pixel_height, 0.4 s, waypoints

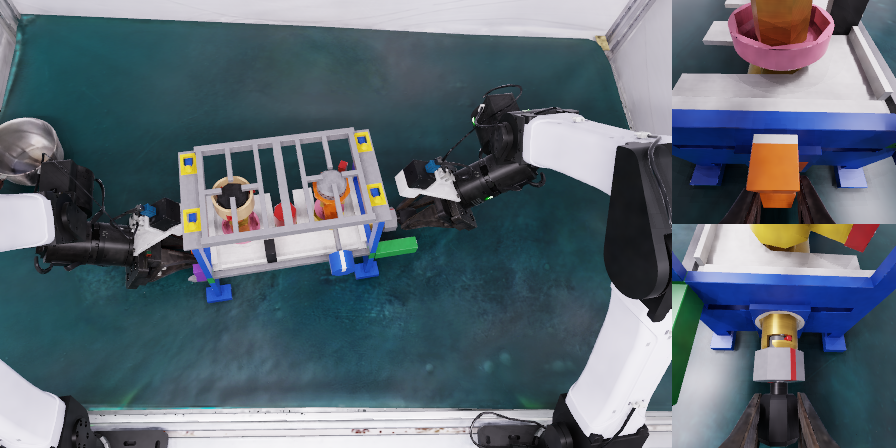R 142 679 352, -75 64 -14, -17 1 98, 26. L -178 690 291, 84 52 16, 18 0 -98, 23. Camera 724, 4 90 44, 100 -5 0

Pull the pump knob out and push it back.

R407216047500500500522 L195253034499500499522
